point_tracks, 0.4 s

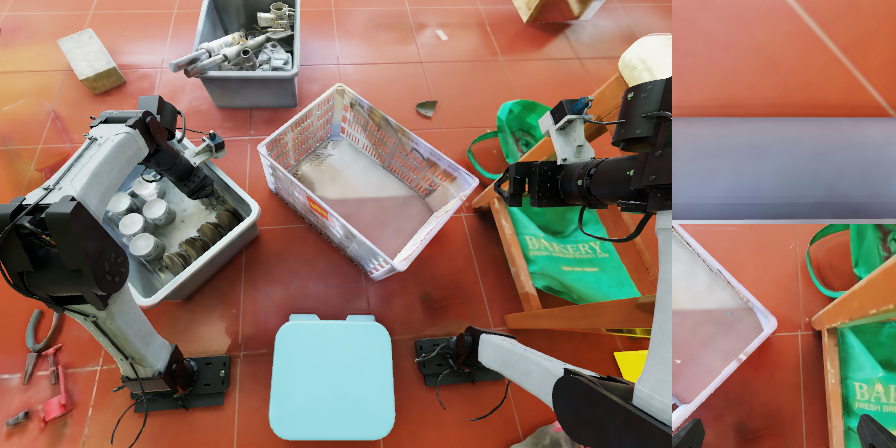R 327 -66 482, -5 -10 99, 100 -3 5, 95. L -339 -95 710, 6 27 96, 74 64 -22, 63. Camera 709, 4 -37 -93
0: (594.4, 181.9, 0.363)
1: (494.4, 186.5, 0.479)
2: (559.0, 184.6, 0.484)
10: (172.4, 163.7, 0.594)
11: (212.2, 196.4, 0.701)
12: (191.5, 176.5, 0.719)

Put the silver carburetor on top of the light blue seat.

10: (170.3, 164.0, 0.589)
11: (205.7, 190.8, 0.700)
12: (196.7, 182.3, 0.708)
